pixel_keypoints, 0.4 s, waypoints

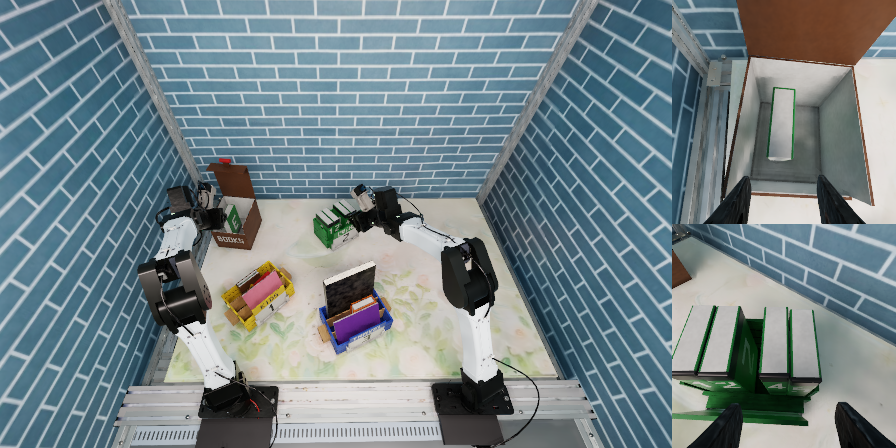R 73 -34 1011, -52 -13 85, 77 -49 40, 61. L -400 -24 973, 9 -11 99, 100 -1 -9, 46. Camera 895, 1 -65 -76

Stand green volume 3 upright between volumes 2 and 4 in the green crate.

R542491501513493503528479498 L364495509393492509374490507
